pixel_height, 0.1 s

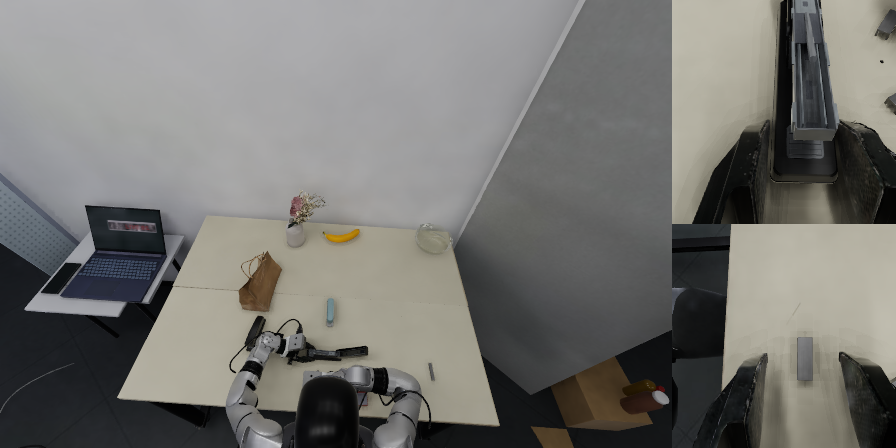R -46 1024 227, -58 82 1, 2 1 100, 35. L -58 1045 347, 86 51 -4, -4 0 -100, 32. Camera 1057, 2 74 68, 100 -2 0

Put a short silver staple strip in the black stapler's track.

R314391025500503500488 L311355009500501501468
